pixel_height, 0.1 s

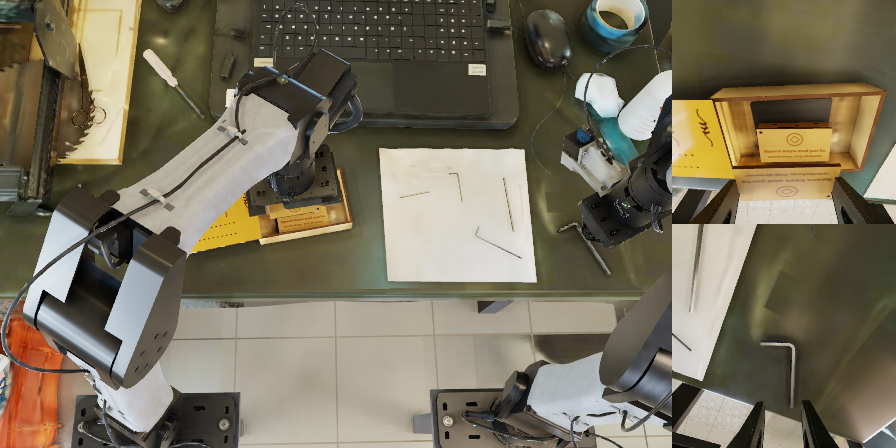R 371 780 255, -1 100 0, 88 1 47, 27. L -35 770 285, 0 100 -1, 99 0 17, 67. Camera 823, 3 95 31, 100 -3 0

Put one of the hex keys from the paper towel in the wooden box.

R600232035500498499499 L297203041500498502459
